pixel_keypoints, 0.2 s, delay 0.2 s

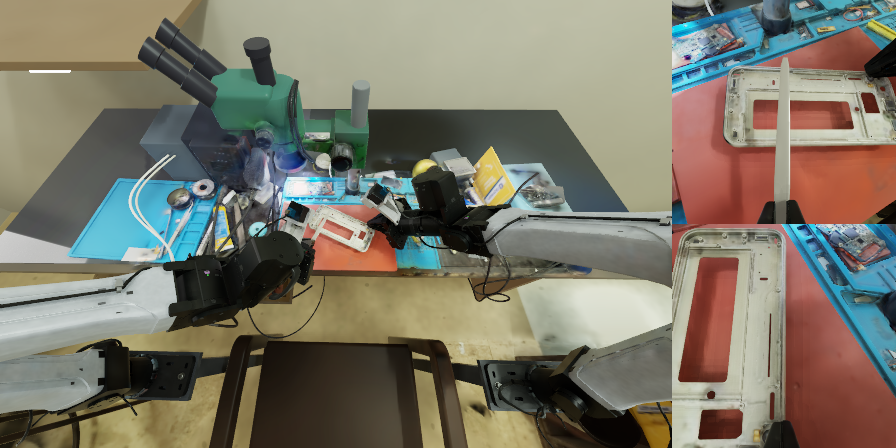R 90 1 571, -68 3 73, 44 -79 43, 1. L -59 43 502, 40 -29 87, 88 38 -28, 8. Camera 541, -1 -48 -87

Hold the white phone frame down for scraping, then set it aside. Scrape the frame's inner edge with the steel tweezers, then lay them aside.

R577507491533510501535503495 L439566499478531501470526497
